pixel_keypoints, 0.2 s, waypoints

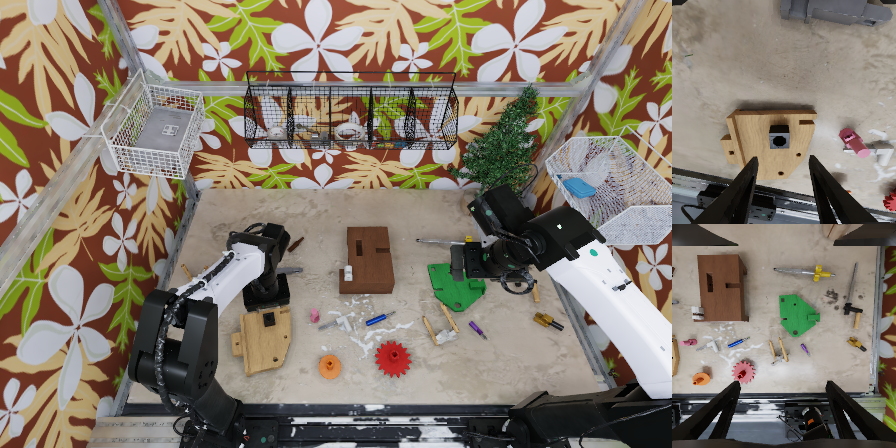R 286 94 708, 0 31 95, 100 1 -1, 91. L -164 203 857, -7 62 78, 97 -15 20, 49. Camera 874, 0 -64 -77

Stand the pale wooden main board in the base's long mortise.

R666548499612568499667569499 L428591509445625504420632505
